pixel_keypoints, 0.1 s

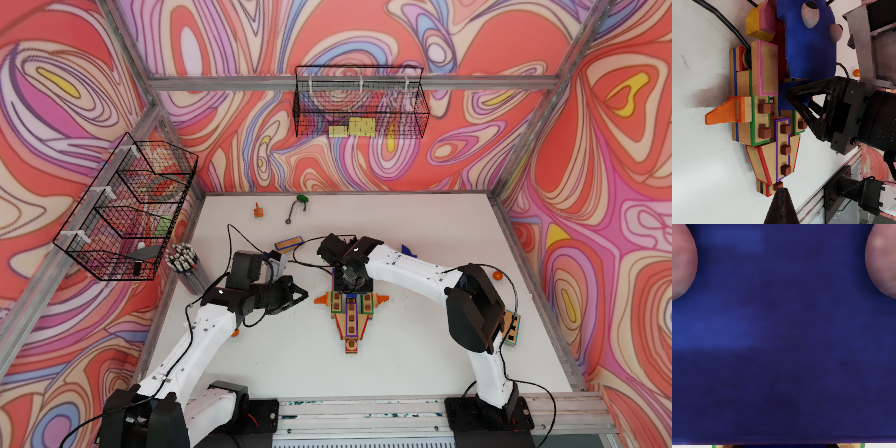R 45 180 896, -1 42 91, 100 4 -1, 31. L -81 180 801, 72 13 68, 65 -47 -60, 0. Camera 891, 0 -63 -78

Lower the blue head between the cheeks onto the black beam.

R518575502512590503520590503 L427607500471603500466607500
